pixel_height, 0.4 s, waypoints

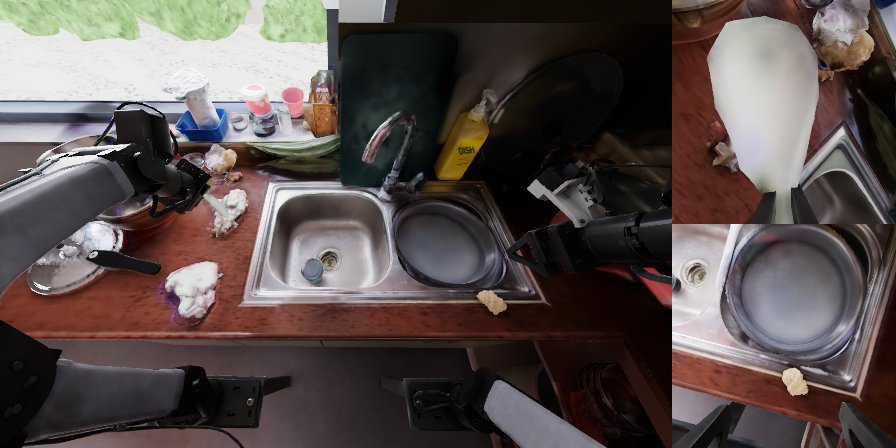R 345 337 177, -8 92 39, 96 -2 27, 78. L -332 404 364, -15 82 56, 55 -40 73, 10. Camera 760, 0 83 55, 100 0 0

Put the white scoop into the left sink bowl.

R533271366501473498501 L271207289479552504490
